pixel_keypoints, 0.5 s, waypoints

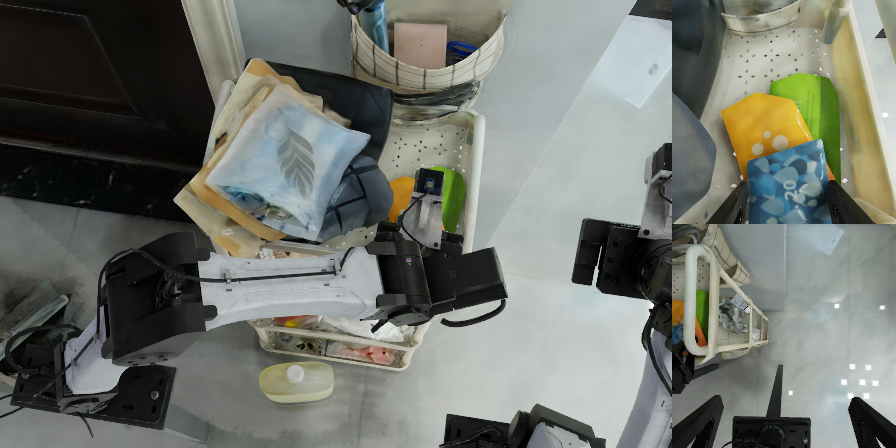R 311 28 826, 7 -14 99, 99 15 -4, 94. L 107 14 1018, 13 -37 92, 98 17 -7, 59. Camera 1299, 0 -32 -95

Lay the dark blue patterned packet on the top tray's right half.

R833574500737527500848552500 L578575500617526499546507500
